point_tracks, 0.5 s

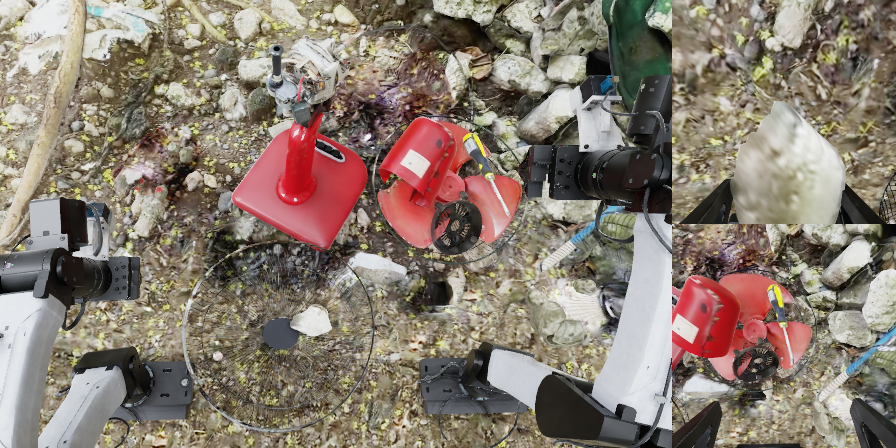R 311 -76 653, -6 -16 98, 100 0 6, 95. L -368 94 775, -9 14 99, 100 -3 9, 70. Camera 883, 6 -32 -95
0: (613.5, 174.7, 0.535)
1: (518.2, 169.5, 0.649)
2: (597.3, 170.0, 0.656)
10: (82.9, 278.1, 0.657)
11: (143.1, 279.2, 0.779)
12: (86.9, 281.4, 0.771)

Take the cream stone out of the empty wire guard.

0: (613.5, 174.8, 0.534)
1: (518.2, 169.6, 0.649)
2: (597.4, 170.0, 0.656)
10: (84.9, 276.3, 0.705)
11: (141.8, 273.8, 0.827)
12: (93.4, 273.5, 0.823)
